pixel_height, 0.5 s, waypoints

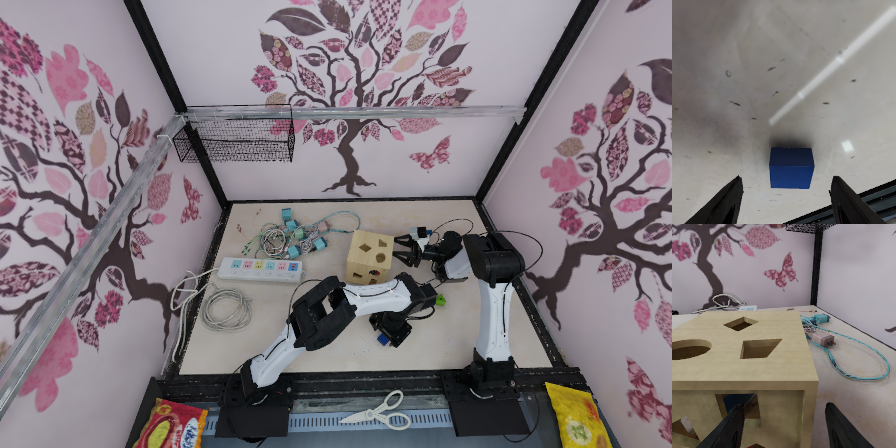R 199 781 559, -98 0 22, 22 1 98, 58. L 141 853 279, -12 99 -11, 68 1 -73, 61. Camera 884, -1 76 65, 100 1 0

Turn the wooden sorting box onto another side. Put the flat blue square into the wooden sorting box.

R391246103499502500501 L386336019501503498499
